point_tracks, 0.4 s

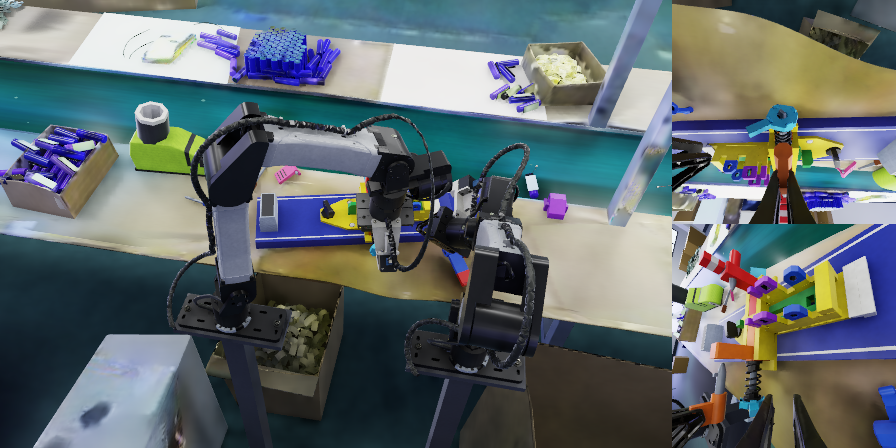R 175 12 1182, -56 -5 83, 74 42 52, 18. L 85 6 1140, -2 38 92, -100 2 -4, 7. Camera 970, 0 -67 -74
0: (469.8, 233.7, 1.082)
1: (418.3, 226.0, 1.172)
2: (430.9, 233.9, 1.192)
10: (386.9, 201.0, 1.029)
11: (373.3, 227.4, 1.139)
12: (387.7, 227.0, 1.140)

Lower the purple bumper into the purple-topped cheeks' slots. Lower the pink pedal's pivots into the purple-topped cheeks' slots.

0: (469.8, 233.8, 1.082)
1: (418.2, 226.1, 1.172)
2: (430.9, 234.0, 1.192)
10: (386.2, 199.9, 1.032)
11: (375.4, 226.5, 1.142)
12: (385.9, 226.0, 1.143)
